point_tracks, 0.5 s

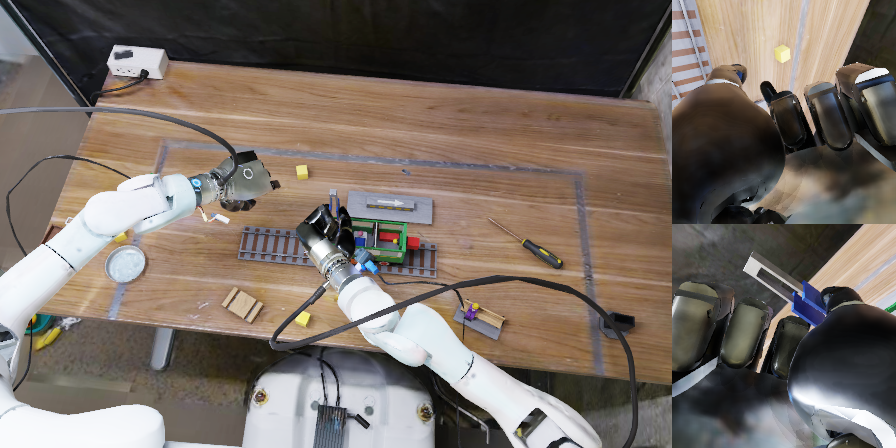R -2 -29 1078, 28 -59 76, 96 24 -17, 17, tips 37 -144 241, 38 -170 241, 32 -137 144, 51 -142 133, 63 -144 118. L -161 -57 1112, -5 13 99, 70 -70 13, 19, tips -40 150 233, -40 178 233, -17 148 143, 1 156 132, 19 161 122. Camera 1135, 0 -44 -90
0: (316.7, 246.8, 0.987)
1: (326.2, 207.6, 1.081)
2: (343.6, 211.8, 1.075)
3: (0.037, -0.144, 0.241)
4: (0.038, -0.170, 0.241)
5: (0.032, -0.137, 0.144)
6: (0.051, -0.142, 0.133)
7: (0.063, -0.144, 0.118)
10: (252.9, 185.0, 0.993)
11: (265.5, 190.3, 1.115)
12: (251.9, 203.3, 1.110)
13: (-0.040, 0.150, 0.233)
14: (-0.040, 0.178, 0.233)
15: (-0.017, 0.148, 0.143)
16: (0.001, 0.156, 0.132)
17: (0.019, 0.161, 0.122)

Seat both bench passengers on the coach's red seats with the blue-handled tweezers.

0: (316.0, 247.3, 0.999)
1: (326.1, 208.8, 1.093)
2: (342.0, 212.7, 1.087)
10: (253.0, 185.0, 0.994)
11: (266.0, 189.8, 1.115)
12: (251.5, 203.8, 1.110)
13: (-0.039, 0.151, 0.233)
